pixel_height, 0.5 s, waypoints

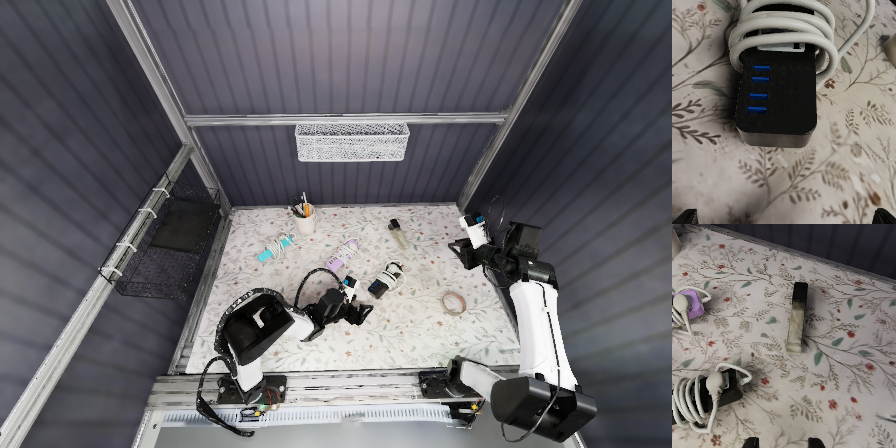R 357 624 420, -36 59 73, 90 1 44, 23. L 86 868 338, 76 47 44, 63 -41 -66, 80. Camera 912, 0 78 63, 100 1 0

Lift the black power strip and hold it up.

R456245287500500500499 L378290025506501495499
